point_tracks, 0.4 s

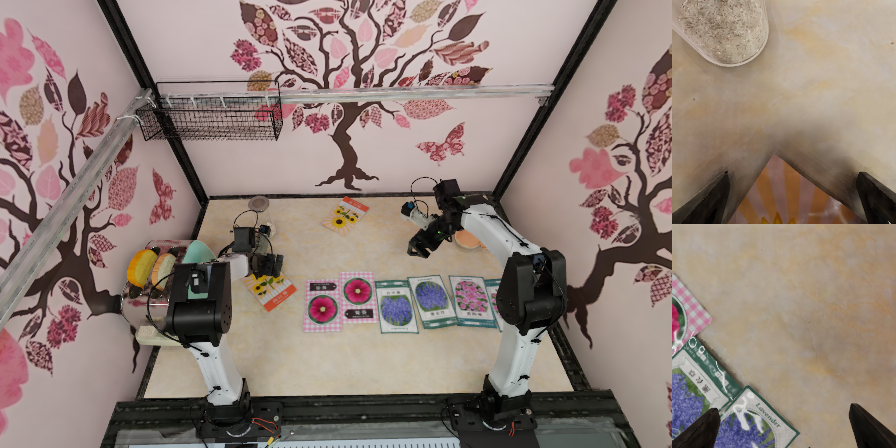R 253 56 947, -31 40 86, 63 -59 50, 93. L -229 125 1032, 13 9 99, 98 17 -14, 94. Camera 888, -1 -64 -77
0: (442.9, 226.9, 0.843)
1: (409.4, 254.3, 0.918)
2: (427.9, 231.1, 0.975)
10: (252.7, 262.7, 0.914)
11: (283.2, 264.8, 1.024)
12: (251.0, 258.6, 1.041)

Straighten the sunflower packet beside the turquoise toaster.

0: (442.9, 226.9, 0.843)
1: (409.3, 254.3, 0.918)
2: (427.8, 231.1, 0.975)
10: (250.1, 272.6, 0.897)
11: (284.0, 279.8, 0.994)
12: (254.5, 267.6, 1.028)
